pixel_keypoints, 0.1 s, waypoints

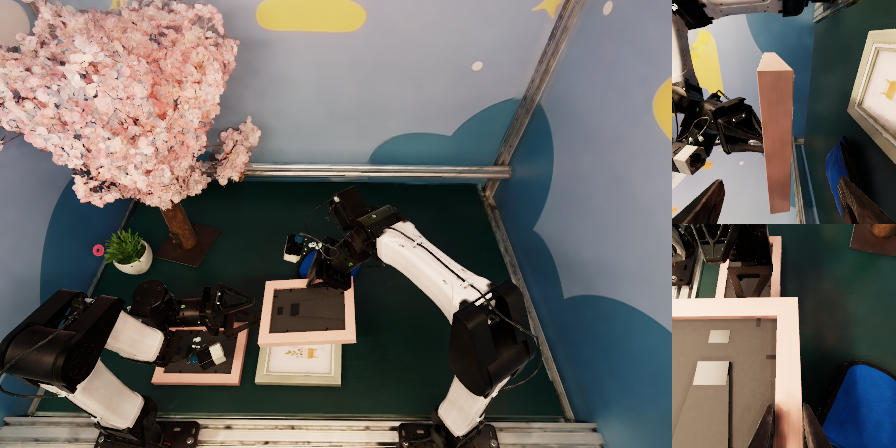R -51 121 783, -64 52 57, 0 -74 68, 21. L -181 183 769, 100 -3 3, 0 65 76, 83. Camera 868, 0 -64 -77

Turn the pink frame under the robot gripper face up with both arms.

R513538489474581500475569481 L371630504431645506424609500
